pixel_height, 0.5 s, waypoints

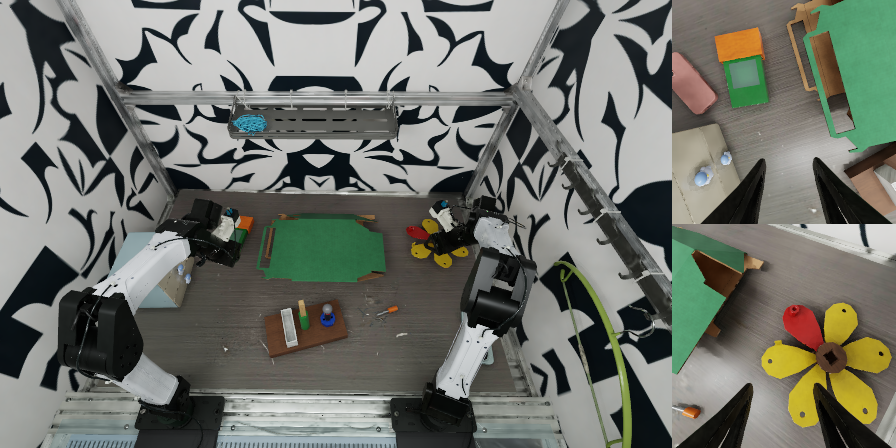R 317 807 569, -38 82 42, 86 15 50, 62. L -299 767 491, 8 92 37, 96 4 -29, 53. Camera 914, 1 78 62, 100 -1 0

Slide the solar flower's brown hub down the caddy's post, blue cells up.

R448237087500524497501 L255250161508495457502
